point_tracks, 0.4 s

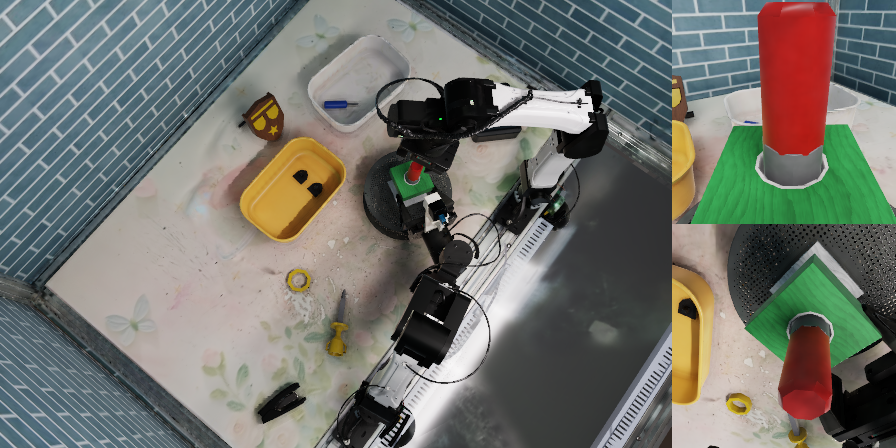R 156 -123 1241, -20 29 93, 90 43 6, 52. L 173 -67 1349, -37 -89 24, 93 -36 9, 72. Camera 1417, 0 -27 -96
0: (436.6, 136.1, 1.129)
1: (398.9, 153.8, 1.239)
2: (431.6, 169.8, 1.243)
10: (439.9, 243.2, 1.320)
11: (436.2, 185.0, 1.353)
12: (397.0, 200.3, 1.345)

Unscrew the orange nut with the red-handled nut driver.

0: (436.9, 135.7, 1.131)
1: (400.6, 152.4, 1.243)
2: (433.4, 168.5, 1.246)
10: (439.9, 243.2, 1.320)
11: (427.6, 188.4, 1.351)
12: (405.8, 196.9, 1.347)
